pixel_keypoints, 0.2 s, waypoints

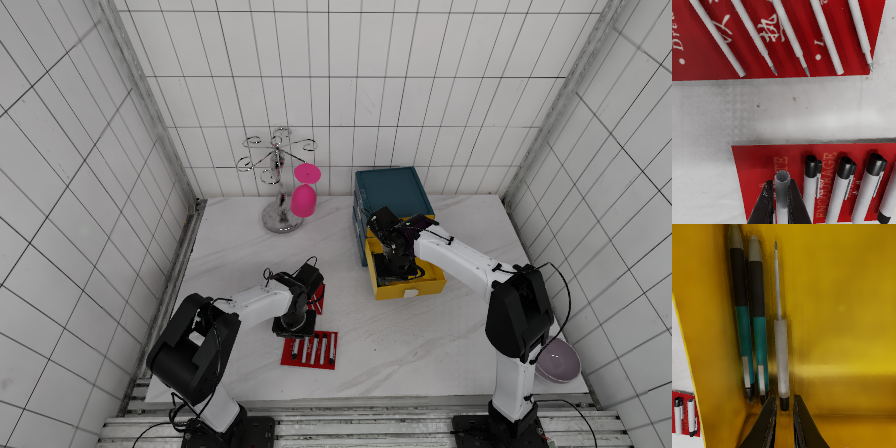R 142 144 905, -5 51 86, 99 -6 9, 15. L -101 292 898, 2 62 79, 99 7 -8, 9. Camera 906, 1 -64 -77

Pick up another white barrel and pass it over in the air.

R563551486549582487559581485 L457636500466664500459662500
